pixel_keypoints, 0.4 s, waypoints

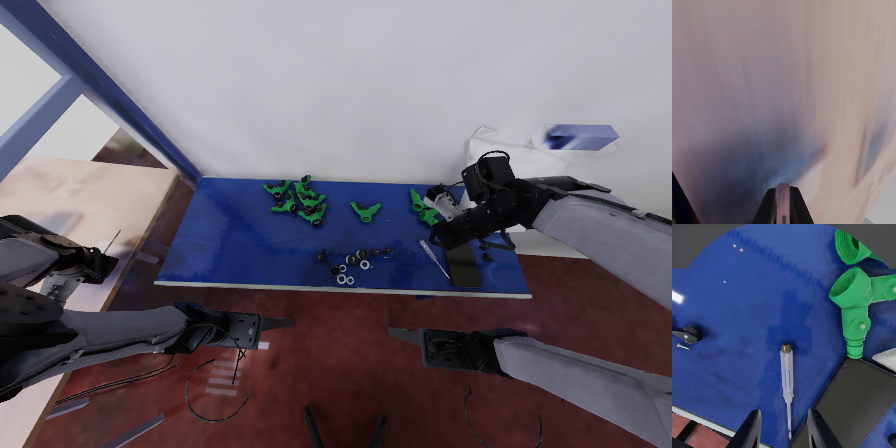R 275 34 503, -8 30 95, 91 -37 19, 35. L -637 120 488, -63 32 71, -77 -40 -50, 10. Camera 562, -2 -44 -90

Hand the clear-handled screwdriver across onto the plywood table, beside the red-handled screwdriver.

R635510529597538517610527515 L229559507237571501249575492
